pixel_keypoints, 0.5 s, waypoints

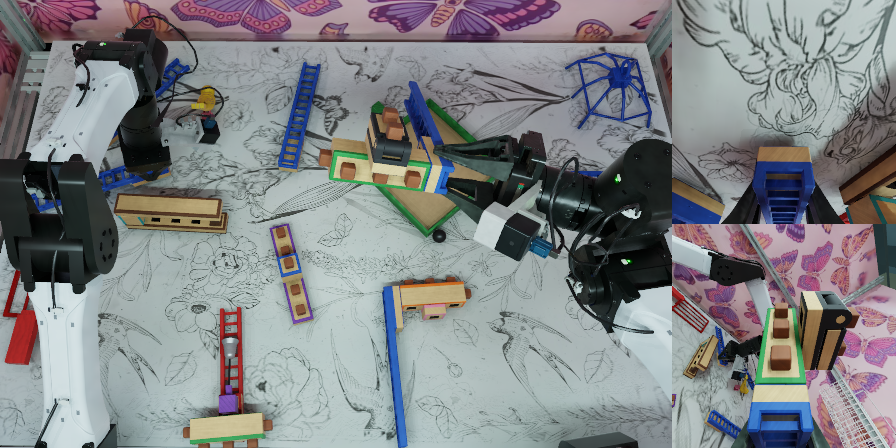R 107 -58 600, -96 -26 7, 18 -81 -56, 31. L -305 -93 957, -16 45 88, 30 87 -39, 31. Camera 866, 0 -40 -92

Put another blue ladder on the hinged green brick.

R719534600613495594619475621 L286318375327374410325356395
